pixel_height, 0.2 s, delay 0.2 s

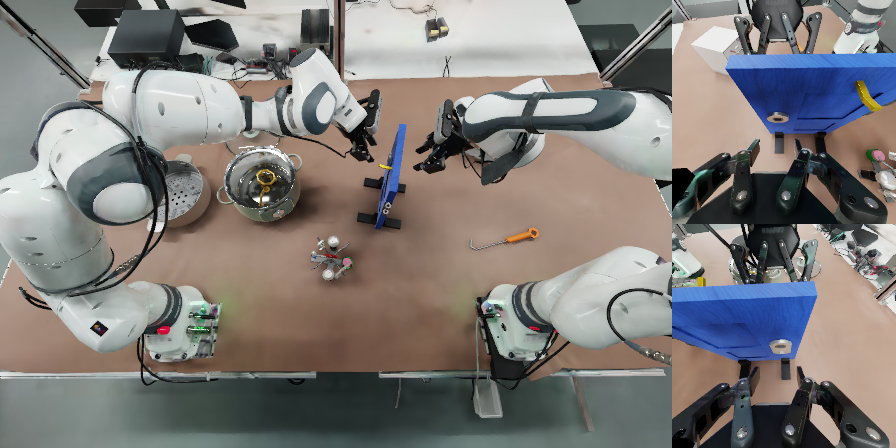R 250 717 478, -53 84 10, 20 1 98, 58. L 106 719 507, 53 84 -11, -20 0 -98, 57. Camera 935, -1 94 35, 100 1 0

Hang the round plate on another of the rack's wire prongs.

R419159218500500500499 L376155206500501500501
